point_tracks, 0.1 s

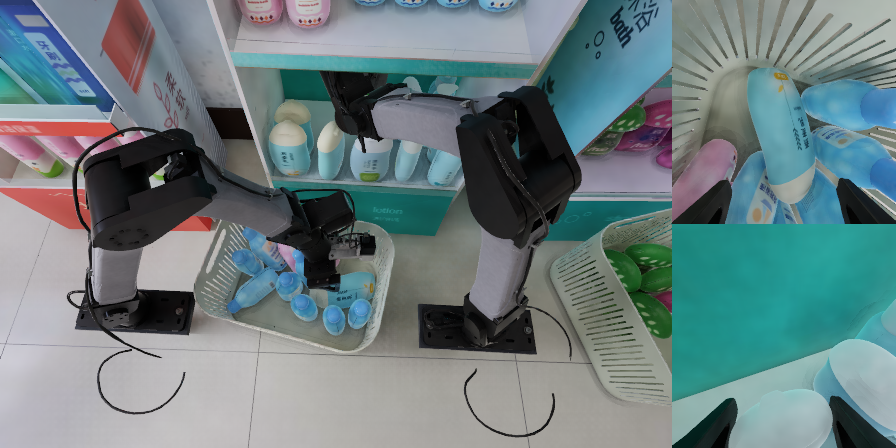R 84 -275 746, 31 -53 79, 92 36 -12, 69. L -4 104 794, 35 56 75, 3 80 -60, 76. Camera 905, 0 -39 -92
0: (362.2, 105.9, 0.651)
1: (356.5, 83.1, 0.751)
2: (397.3, 97.1, 0.741)
10: (312.5, 243.4, 0.704)
11: (334.8, 291.9, 0.765)
12: (333.8, 253.2, 0.823)

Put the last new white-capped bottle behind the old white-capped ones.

0: (364.4, 105.4, 0.647)
1: (355.2, 83.6, 0.750)
2: (402.3, 98.9, 0.737)
10: (312.6, 243.3, 0.704)
11: (334.8, 291.8, 0.765)
12: (333.8, 253.2, 0.823)
